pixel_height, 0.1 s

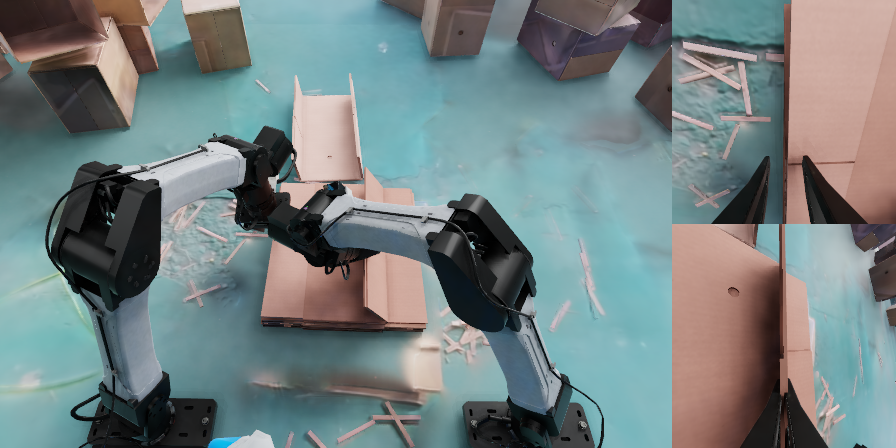R 61 661 434, 47 70 54, 84 -54 -3, 5. L -139 689 487, 4 99 16, 100 -4 -3, 36. Camera 755, 0 81 58, 100 0 0

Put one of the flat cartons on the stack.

R368243089500500501495 L270238038496500503501
